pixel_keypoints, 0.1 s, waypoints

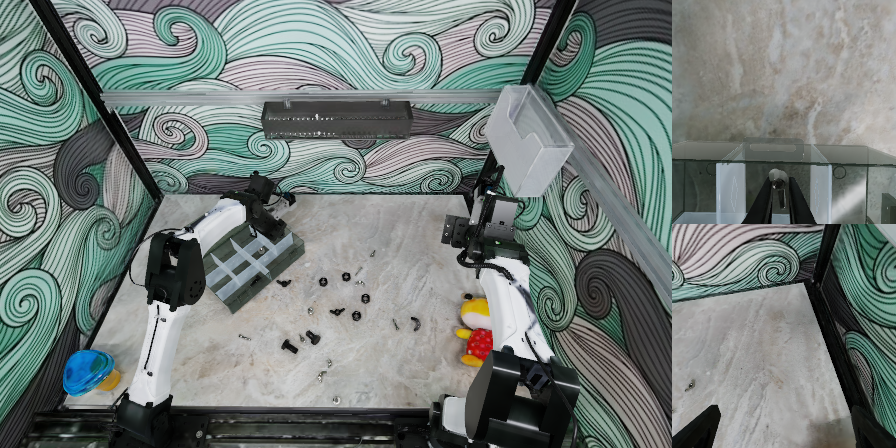R 325 12 799, 16 -17 97, 98 15 -14, 92. L -178 28 1044, 28 34 90, 76 49 -42, 11. Camera 866, -1 -64 -76

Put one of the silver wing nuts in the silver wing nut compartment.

R647524499610502499657513499 L426496507447519508442514504
